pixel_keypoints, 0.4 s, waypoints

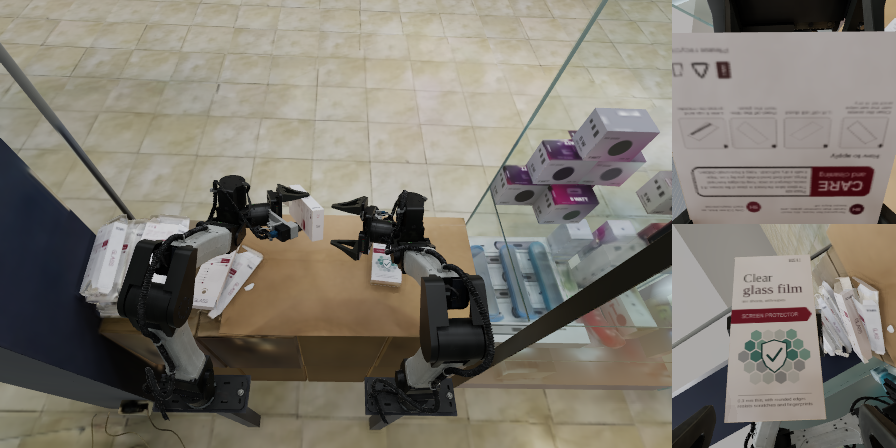R 1 2 889, -96 -15 22, -3 90 44, 93. L -79 -34 928, 95 -11 30, -5 88 47, 81. Camera 943, 2 -54 -84

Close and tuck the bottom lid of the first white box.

R548506489500460485497526494 L419483500466499499466449502
